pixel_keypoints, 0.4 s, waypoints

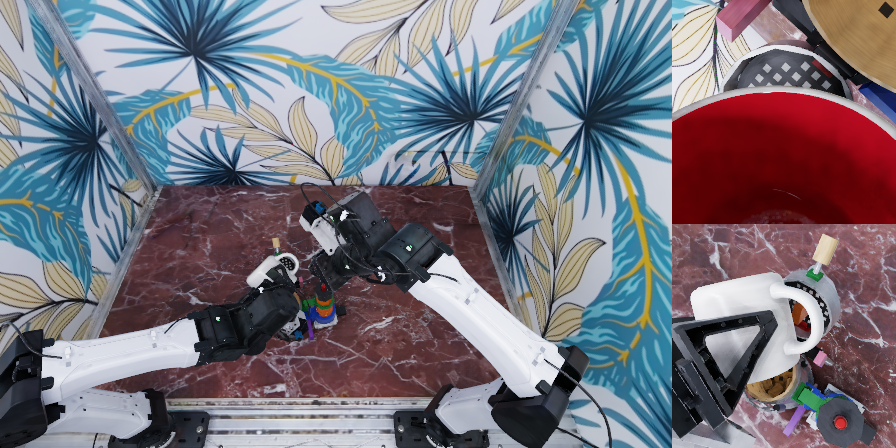R -34 81 663, -56 19 80, 68 -44 58, 29. L -150 127 765, 0 -42 91, -69 66 30, 83. Camera 883, 1 -62 -78

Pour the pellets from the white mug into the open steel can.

R520552500473573497492551502 L427639498423600494452571504
